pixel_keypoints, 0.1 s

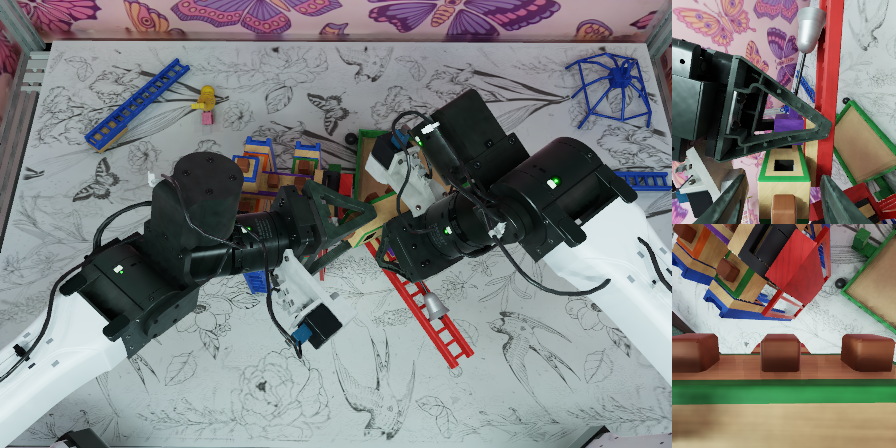R 66 33 654, -46 29 84, 77 -34 53, 31. L 20 4 624, 89 -12 45, -33 50 80, 55. Camera 866, 0 -40 -92

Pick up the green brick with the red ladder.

R627497500552548513564538488 L417524508511523504535473511
